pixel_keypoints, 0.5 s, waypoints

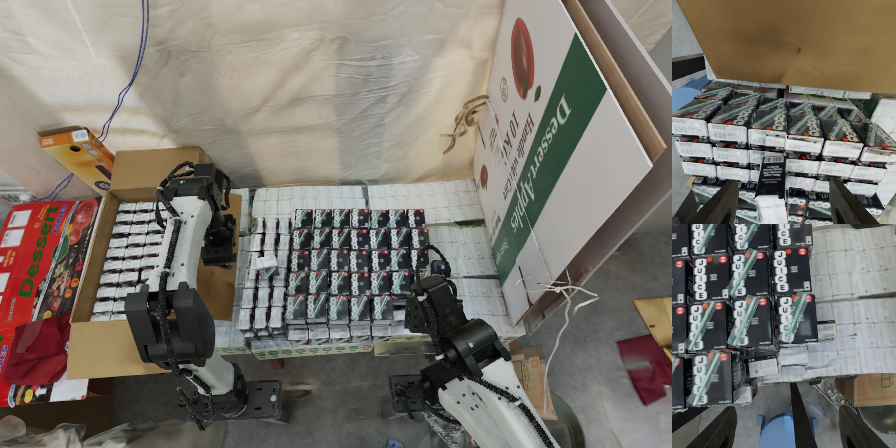R 201 180 834, 4 -7 100, 100 6 -3, 67. L -252 69 883, 1 51 86, -13 -85 51, 60. Camera 967, 0 -49 -87

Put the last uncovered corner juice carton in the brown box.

R608660580577639567610638571 L402511495413527494415570499
